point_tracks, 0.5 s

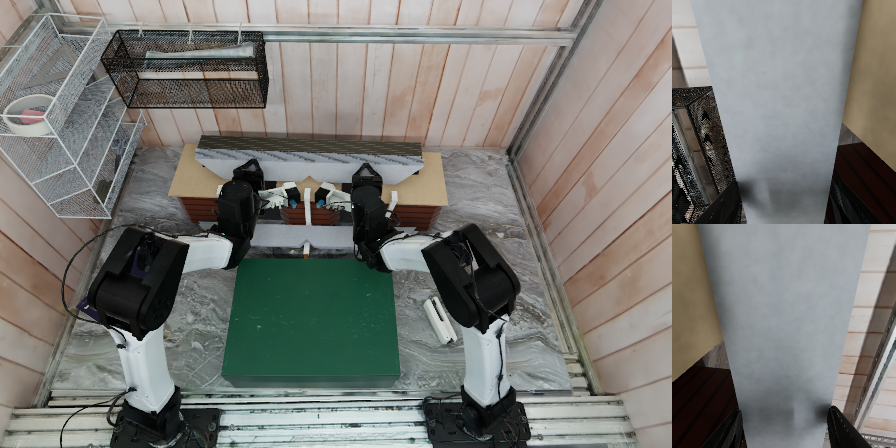R 70 -111 971, 4 -73 68, 2 -68 -73, 60. L -194 -120 973, 3 -72 69, -4 69 72, 59. Camera 898, 1 -56 -83
0: (366.1, 213.2, 0.890)
1: (364.3, 190.0, 1.001)
2: (366.6, 164.4, 0.942)
10: (245.9, 208.6, 0.890)
11: (257.0, 186.4, 1.002)
12: (253.6, 160.6, 0.945)

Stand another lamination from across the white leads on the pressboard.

0: (366.4, 213.2, 0.889)
1: (364.3, 194.2, 1.011)
2: (367.3, 158.8, 0.929)
10: (245.9, 208.1, 0.889)
11: (257.8, 190.8, 1.012)
12: (252.6, 154.6, 0.932)
